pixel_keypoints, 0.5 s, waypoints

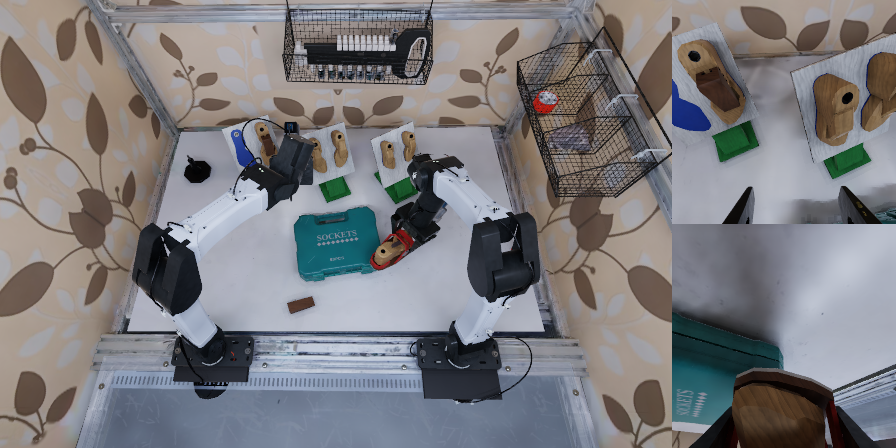R 179 44 916, -26 64 72, 62 69 -39, 61. L -107 -157 912, -1 -37 93, 100 1 1, 54. Camera 947, -2 -47 -88

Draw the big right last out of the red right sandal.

R588479500562517492573533509 L464461453489449456464440465
